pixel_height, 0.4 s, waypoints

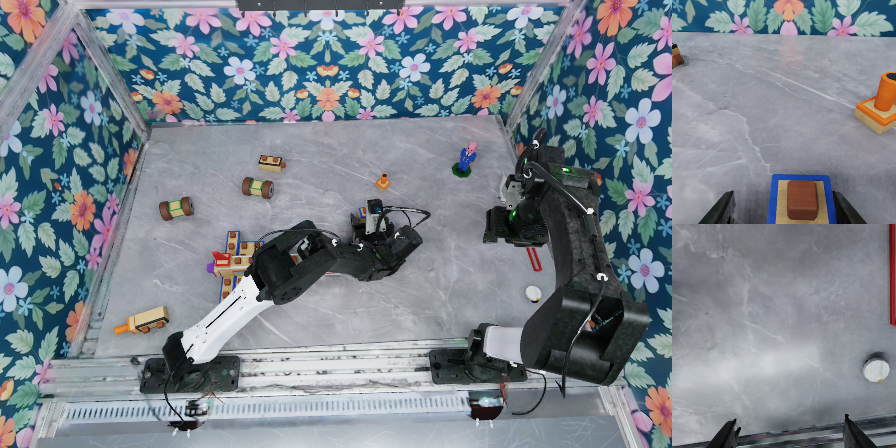R 360 705 386, 1 99 14, 99 1 -14, 61. L 79 853 539, -25 25 93, 97 4 25, 53. Camera 877, 1 86 51, 100 -1 0

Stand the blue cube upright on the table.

R502240172500500500501 L366213027499503497458
